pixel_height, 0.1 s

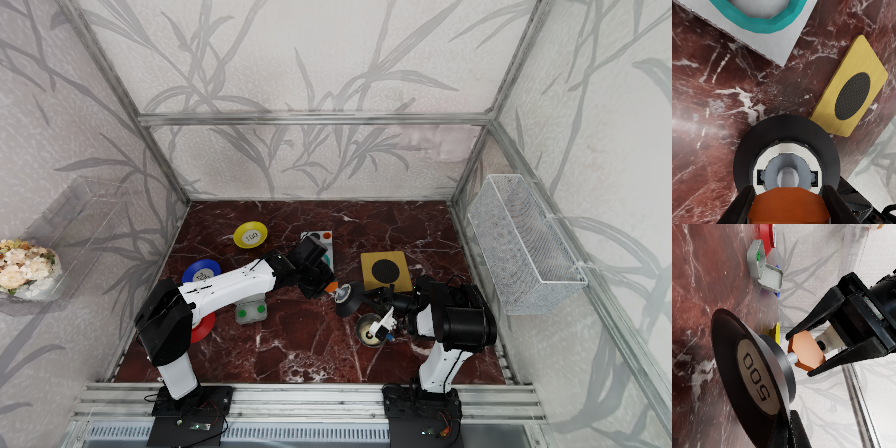R 73 804 369, -96 8 27, -7 -100 5, 3. L -25 786 398, 49 84 22, 67 -53 51, 43. Camera 905, -1 78 63, 100 1 0

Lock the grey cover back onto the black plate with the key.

R363296101500500500497 L330285118500502500457
